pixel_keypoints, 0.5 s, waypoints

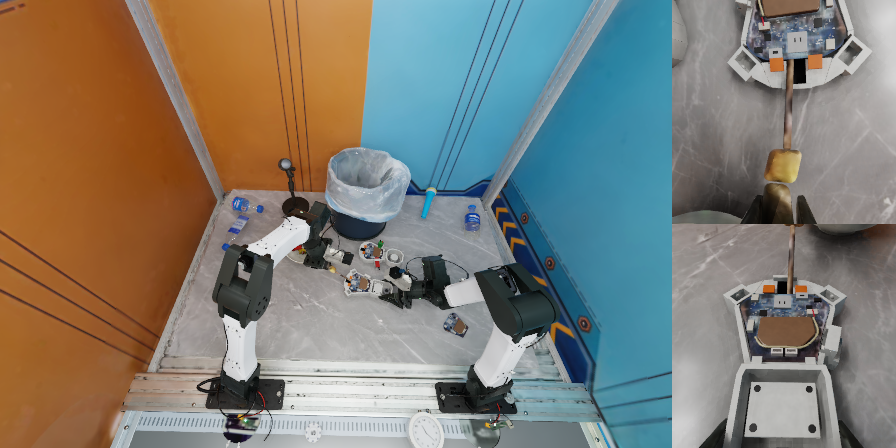R 159 219 921, -85 12 51, 26 -74 62, 54. L -30 135 913, 29 59 75, -32 80 -50, 19. Camera 865, 1 -64 -77

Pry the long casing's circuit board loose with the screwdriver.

R583603502547611514548599488 L466539523486570516488561505
